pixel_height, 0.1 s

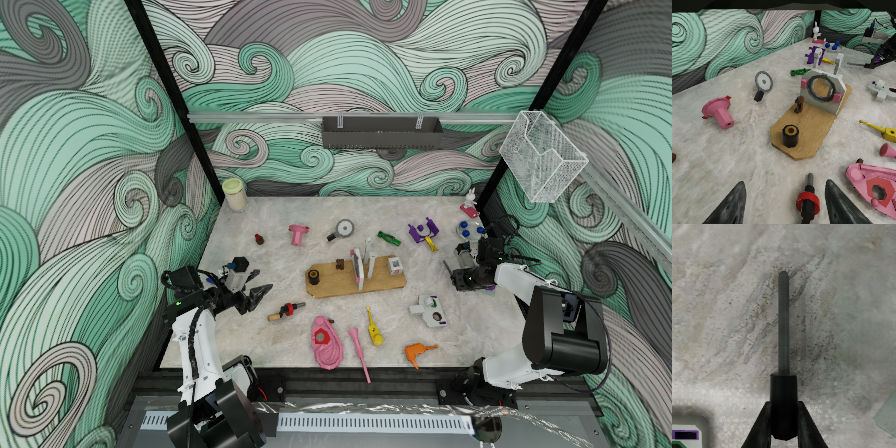R 405 823 444, -10 92 37, 99 6 12, 18. L -201 665 365, 68 36 64, 69 -1 -72, 59. Camera 861, 0 76 65, 100 0 0

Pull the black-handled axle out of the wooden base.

R462275046510498494482 L262280196500500500501
